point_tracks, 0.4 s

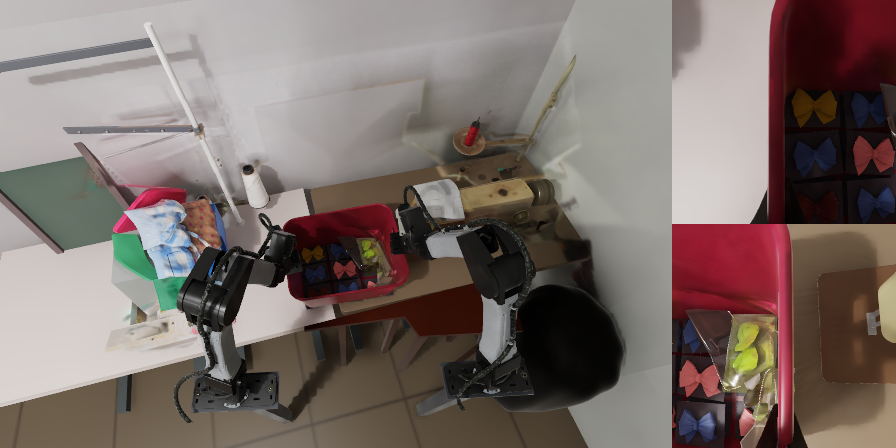R 192 56 1154, -21 2 98, 97 -6 21, 4. L -145 114 1138, 8 -3 100, 97 -25 -8, 4. Camera 1184, -3 -52 -86
0: (413.1, 242.9, 1.037)
1: (393.5, 242.1, 1.152)
2: (400.7, 241.6, 1.157)
10: (280.3, 266.3, 1.018)
11: (292.8, 259.8, 1.137)
12: (285.3, 261.7, 1.139)

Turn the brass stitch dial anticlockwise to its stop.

0: (415.4, 242.6, 1.021)
1: (385.7, 242.6, 1.130)
2: (412.3, 240.5, 1.148)
10: (279.0, 267.3, 1.005)
11: (298.9, 259.0, 1.122)
12: (277.1, 264.5, 1.128)
